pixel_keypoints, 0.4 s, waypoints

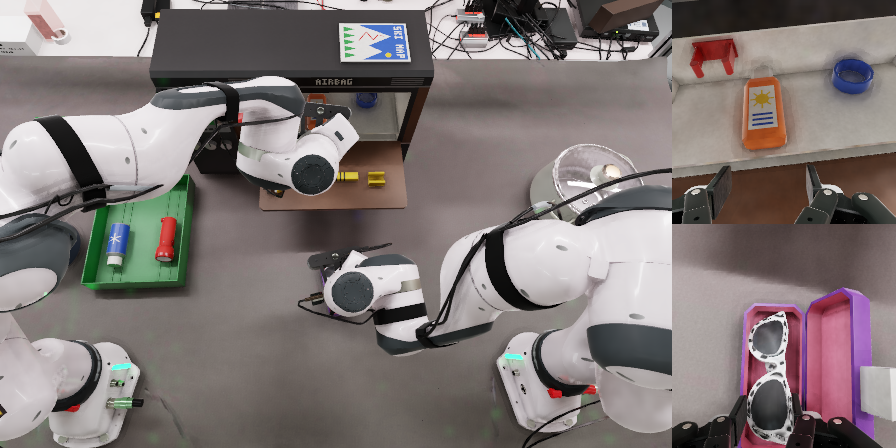R 3 175 1013, -7 18 98, 97 -22 11, 41. L -40 -213 972, 0 -38 92, 99 9 4, 66. Camera 1049, 3 -39 -92

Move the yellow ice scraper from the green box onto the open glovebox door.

R506607508494609508510604507 L483375498502357495464356494
